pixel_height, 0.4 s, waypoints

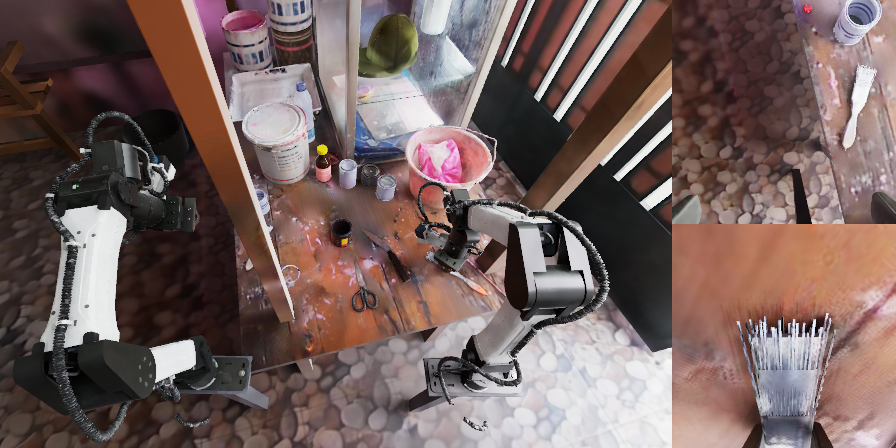R 299 812 404, 4 100 -2, 67 -1 74, 24. L -359 580 406, -2 89 46, 100 2 0, 93. Camera 826, -1 83 56, 100 1 0

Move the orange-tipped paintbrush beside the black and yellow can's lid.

R445257056502508501495 L174218246500500500501
